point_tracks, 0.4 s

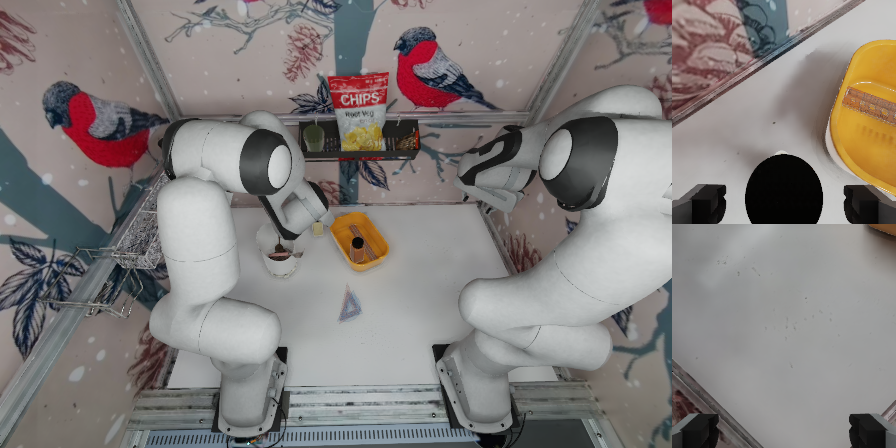R 482 -67 956, 0 65 76, -71 -53 46, 73. L -78 -31 1066, 24 40 89, 77 48 -42, 66. Camera 894, -1 -65 -76
0: (491.8, 177.1, 0.865)
1: (490.3, 211.5, 0.934)
2: (464.6, 197.8, 0.978)
10: (304.6, 201.1, 0.960)
11: (323.9, 221.2, 1.048)
12: (307.2, 210.7, 1.084)

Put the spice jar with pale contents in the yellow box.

0: (491.8, 177.1, 0.865)
1: (490.4, 211.6, 0.934)
2: (464.5, 197.7, 0.978)
10: (305.8, 202.2, 0.969)
11: (324.7, 221.9, 1.057)
12: (308.2, 211.5, 1.093)
